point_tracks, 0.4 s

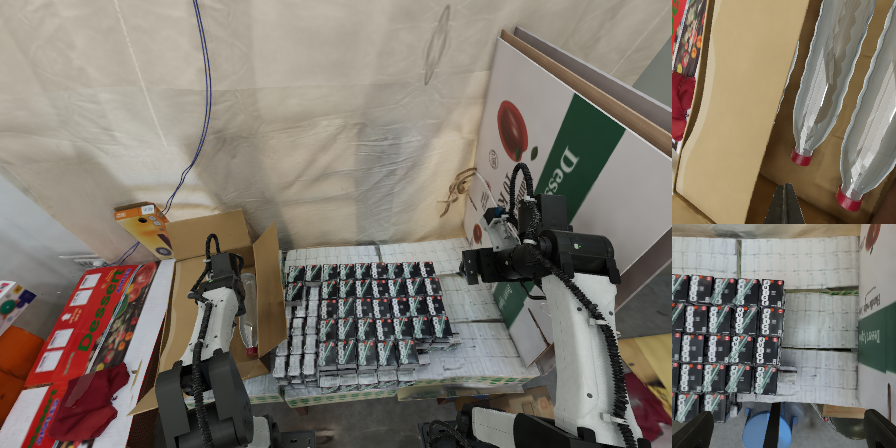R 326 96 626, -2 23 97, 100 -7 3, 94. L -324 247 775, -49 47 74, 80 -10 60, 0. Camera 916, -2 -66 -75
0: (519.8, 262.1, 0.509)
1: (459.0, 269.5, 0.624)
2: (509.9, 265.6, 0.628)
10: (226.0, 303.2, 0.687)
11: (220.8, 313.8, 0.781)
12: (213.1, 316.0, 0.769)

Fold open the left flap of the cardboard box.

0: (519.8, 262.1, 0.509)
1: (459.0, 269.5, 0.624)
2: (509.9, 265.7, 0.628)
10: (231.5, 288.2, 0.745)
11: (223.1, 295.4, 0.841)
12: (216.0, 295.4, 0.830)
